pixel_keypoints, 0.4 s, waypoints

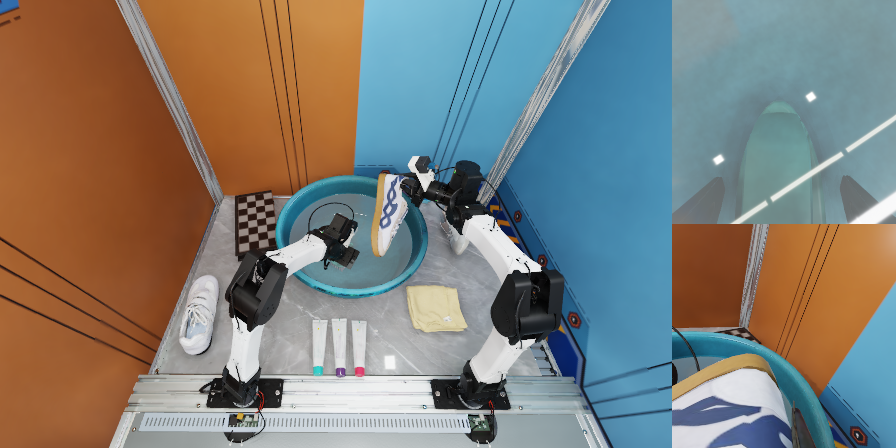R 180 -131 805, -82 -38 42, 52 -80 29, 14. L 27 109 982, 27 24 93, 83 42 -35, 80. Camera 882, 0 -64 -77

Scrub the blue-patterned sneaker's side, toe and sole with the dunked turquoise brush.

R601454500559438502563430497 L499535499516547507502536492
